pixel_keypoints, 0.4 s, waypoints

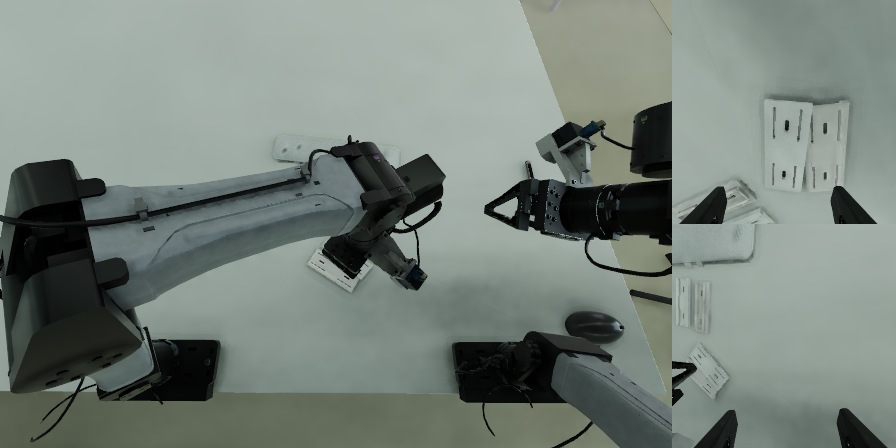R 271 -18 431, -35 -1 94, 92 16 35, 65. L 39 49 504, 2 36 93, -64 72 -26, 66. Camera 564, 0 -36 -93

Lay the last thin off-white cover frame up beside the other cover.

R767478500650474498690488502 L525508501503569497534515503
